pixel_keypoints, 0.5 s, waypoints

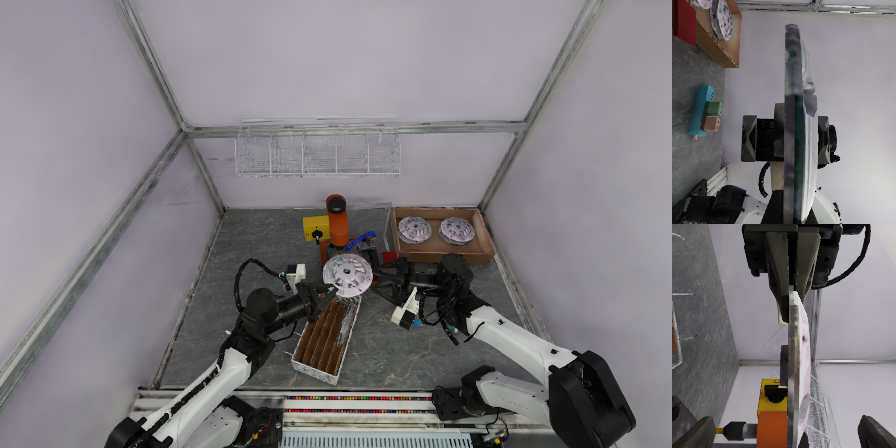R 104 144 703, -99 -7 12, -4 -68 -73, 83. L -4 164 683, 89 -34 31, -1 -68 -73, 6. Camera 882, -2 -66 -75

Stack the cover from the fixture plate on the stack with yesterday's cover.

R578587504530583473531572540 L454629500499595504499600496
